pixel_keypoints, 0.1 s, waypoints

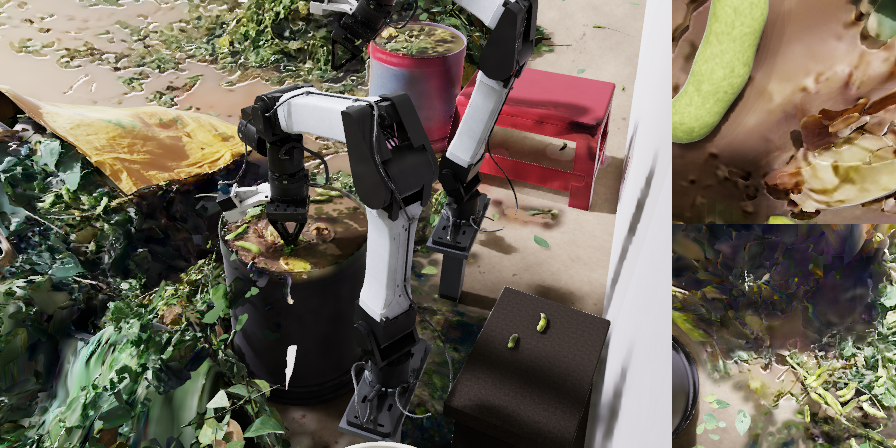R 19 -332 1356, -44 60 67, 38 -56 74, 95. L -77 24 1168, 1 81 58, 4 -58 81, 12. Camera 1048, 0 -80 -60

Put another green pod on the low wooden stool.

R538175500498267498521232502 L450401480455487480453501483
